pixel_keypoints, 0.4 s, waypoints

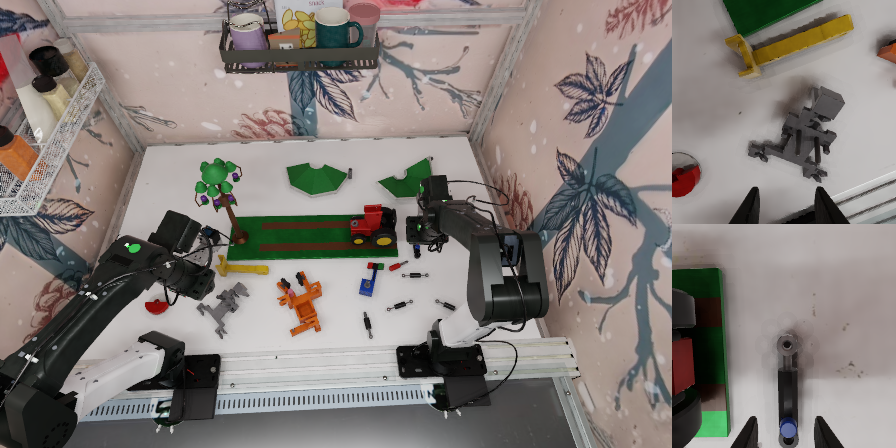R 224 32 983, -2 22 98, 100 2 2, 35. L -298 137 822, 10 34 93, 92 32 -22, 35. Camera 893, 0 -55 -83

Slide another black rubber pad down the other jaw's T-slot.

R591509547568528539590528538 L342573500380598499358583501
